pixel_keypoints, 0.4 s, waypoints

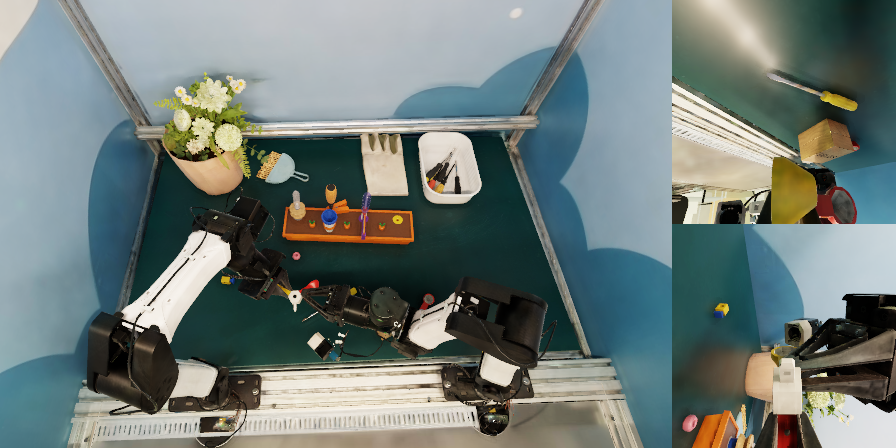R -62 157 814, -94 -25 22, -7 -49 -87, 14. L -113 148 812, 49 58 66, 47 -81 37, 12. Camera 935, 1 -49 -87

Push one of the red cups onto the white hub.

R525632500474608494473604509 L415559500451595498447606503
